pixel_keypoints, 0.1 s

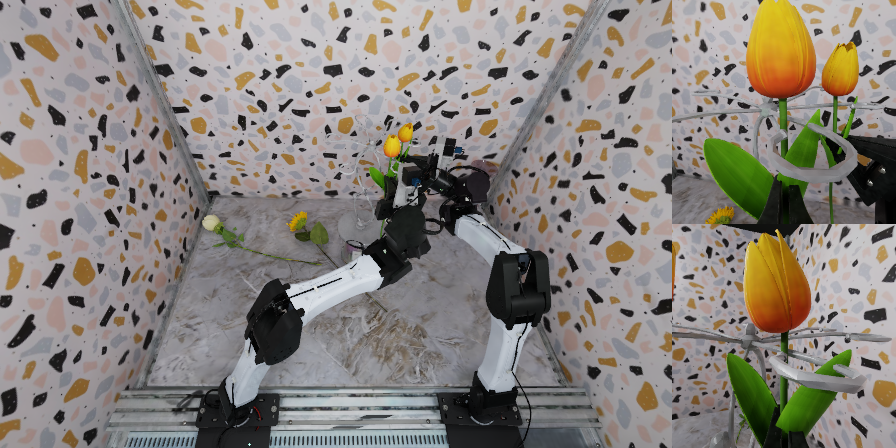R 168 -167 761, -88 -48 -6, 36 -73 58, 4. L 124 -104 700, -20 -84 51, 98 -15 13, 4. Camera 885, 3 -65 -76

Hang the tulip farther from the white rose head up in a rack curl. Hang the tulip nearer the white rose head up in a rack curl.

R605437500565405503567400497 L570498498557434497550435499
